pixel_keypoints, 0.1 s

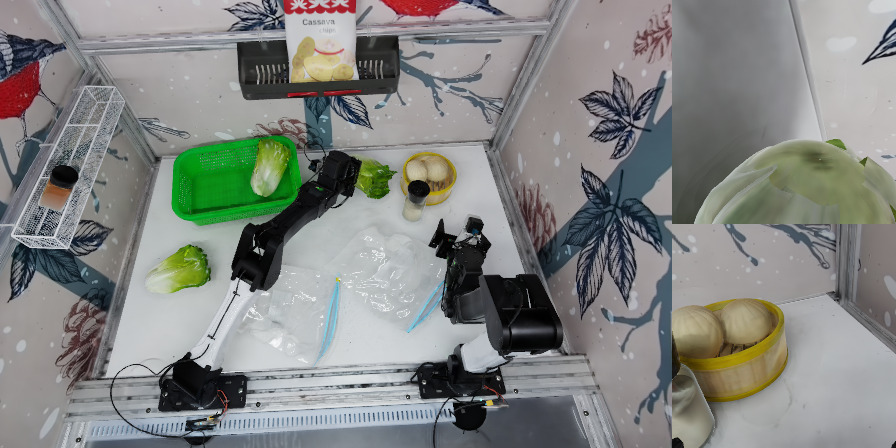R 326 11 995, 21 -74 64, 97 24 -4, 93. L 58 -168 1170, 43 -41 81, 21 -82 -53, 69. Camera 969, -2 -53 -85

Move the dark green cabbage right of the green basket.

R622561500 L505440505525396497516444510
